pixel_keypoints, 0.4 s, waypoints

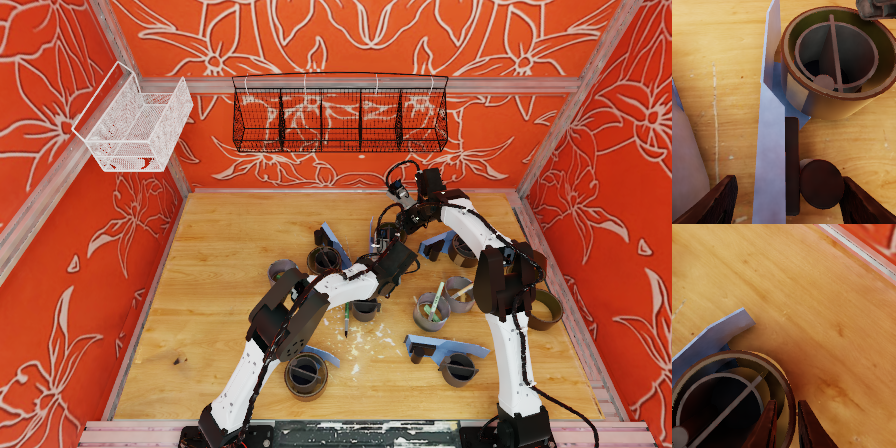R 194 -4 1077, -35 21 91, 76 -51 41, 16. L 114 119 1009, 3 -8 100, 100 6 -3, 72. Camera 894, 0 -64 -77

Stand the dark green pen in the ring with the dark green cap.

R595469445567487453574480450 L546575448562559452524557455
